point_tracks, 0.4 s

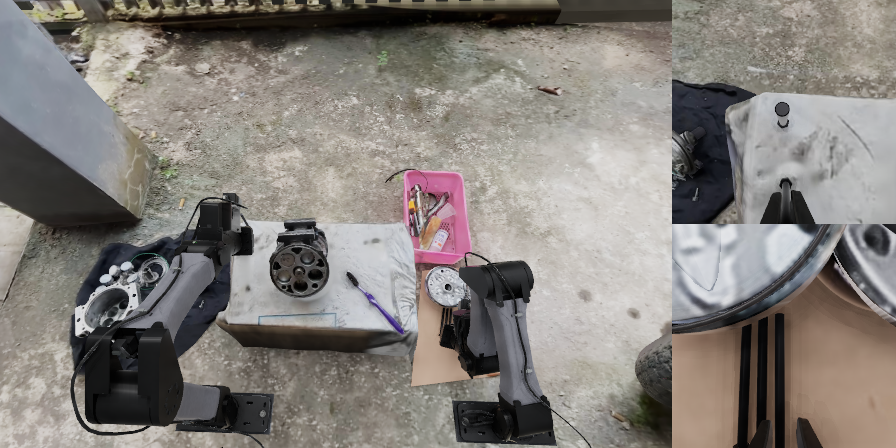R 361 327 1025, 11 1 99, 97 22 -11, 17. L -245 33 863, 1 -11 99, 100 -2 -2, 7. Camera 1106, -2 -45 -89
0: (463.5, 343.8, 0.906)
1: (447.2, 328.7, 1.027)
2: (459.2, 331.6, 1.023)
10: (225.7, 244.6, 0.744)
11: (246.8, 236.6, 0.863)
12: (236.4, 236.8, 0.864)

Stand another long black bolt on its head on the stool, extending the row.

0: (463.6, 343.9, 0.906)
1: (447.3, 328.7, 1.027)
2: (459.1, 331.7, 1.023)
10: (227.2, 246.4, 0.754)
11: (246.6, 238.4, 0.873)
12: (239.0, 238.6, 0.874)
